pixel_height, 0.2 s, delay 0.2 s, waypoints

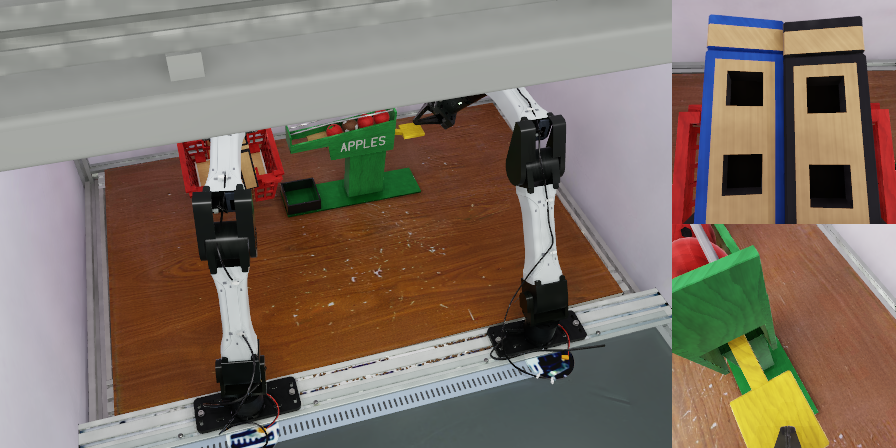R 208 961 1206, -69 71 17, 25 1 97, 0. L -224 884 1090, -19 71 68, 96 0 27, 69. Camera 1164, 1 74 67, 100 -1 0

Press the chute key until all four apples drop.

R419120203500499501500 L226127275496500498490
